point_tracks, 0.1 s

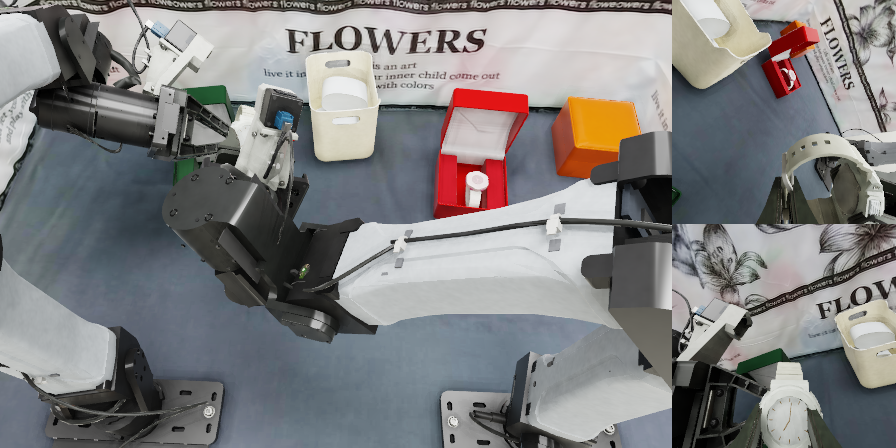R -99 -91 516, -18 -76 63, 91 12 41, 29. L -121 -98 555, 90 14 42, 42 2 -91, 6. Camera 607, -1 -51 -86
0: (253.3, 223.8, 0.440)
1: (222.6, 136.2, 0.505)
2: (267.1, 144.9, 0.526)
10: (121.6, 116.5, 0.506)
11: (235.2, 138.7, 0.544)
12: (230.3, 141.8, 0.567)

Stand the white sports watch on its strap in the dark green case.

0: (253.3, 223.8, 0.440)
1: (224.8, 136.7, 0.506)
2: (265.0, 144.5, 0.525)
10: (121.6, 116.5, 0.506)
11: (234.8, 139.0, 0.546)
12: (230.7, 141.6, 0.565)
